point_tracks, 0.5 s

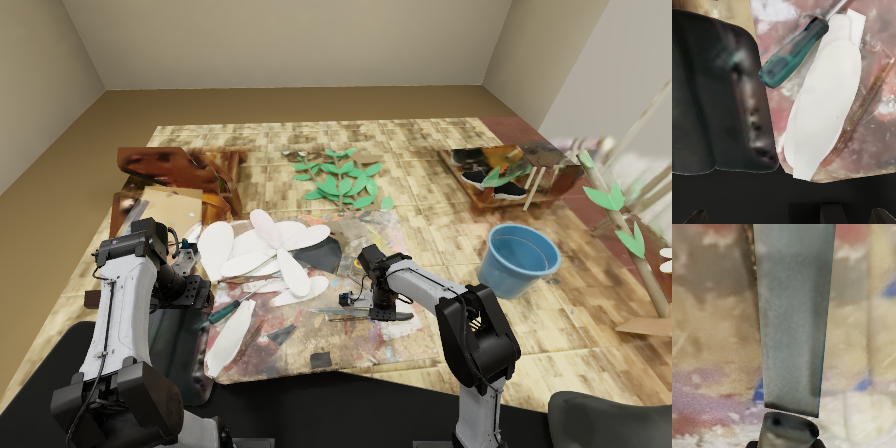R 124 254 861, 2 63 77, 8 -77 63, 25. L -336 185 701, 2 57 82, 100 1 -3, 76. Camera 838, 0 -66 -75
0: (384.2, 294.4, 0.768)
1: (379.9, 321.2, 0.847)
2: (379.7, 306.1, 0.875)
10: (165.5, 282.5, 0.602)
11: (211.0, 304.3, 0.699)
12: (170.0, 303.4, 0.702)

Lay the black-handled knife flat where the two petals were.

0: (383.5, 298.5, 0.779)
1: (379.6, 329.9, 0.847)
2: (379.0, 307.2, 0.891)
10: (165.5, 282.5, 0.602)
11: (211.0, 304.4, 0.699)
12: (170.1, 303.4, 0.702)
